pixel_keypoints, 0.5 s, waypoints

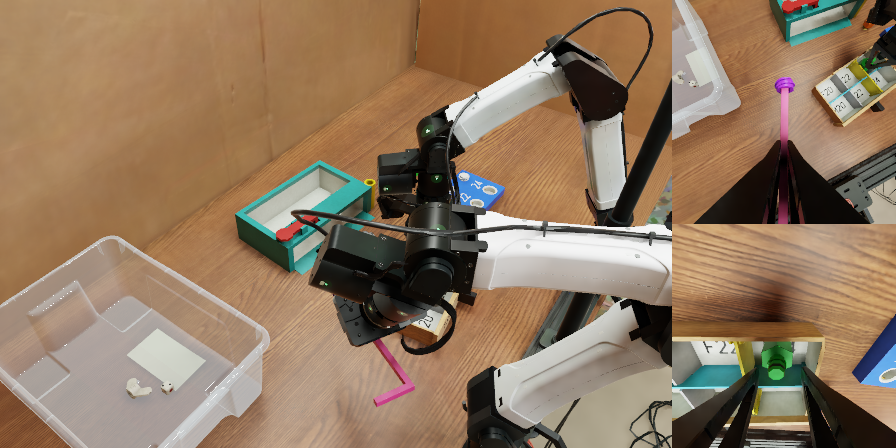R 180 44 1055, 7 75 66, 45 -61 65, 44. L 37 127 727, -22 33 92, 90 -30 32, 8. Camera 779, 0 -75 -66

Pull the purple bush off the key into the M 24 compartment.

R612423482590519458594493476 L554614500533637498520645502
